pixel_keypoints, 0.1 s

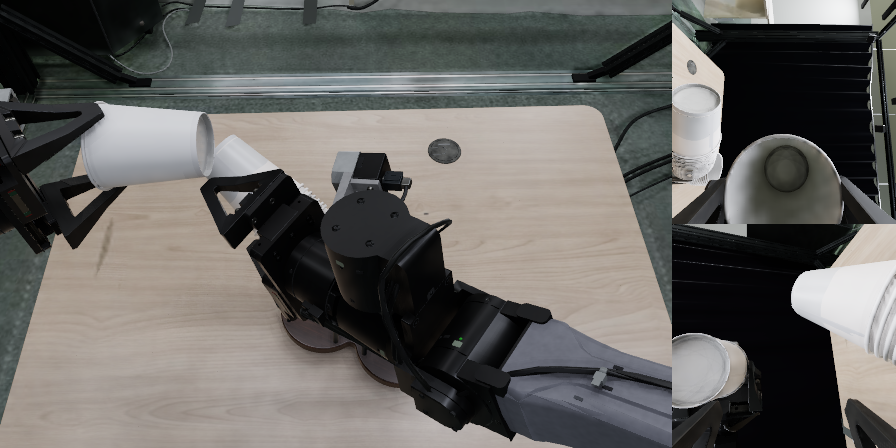R -84 -2 560, -72 -40 57, 29 57 76, 91. L -199 -64 537, 83 -47 30, -3 -57 -82, 75. Camera 718, -3 -56 -83

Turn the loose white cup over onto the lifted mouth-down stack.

R499570438384362391407494426 L134486500248330503283438497
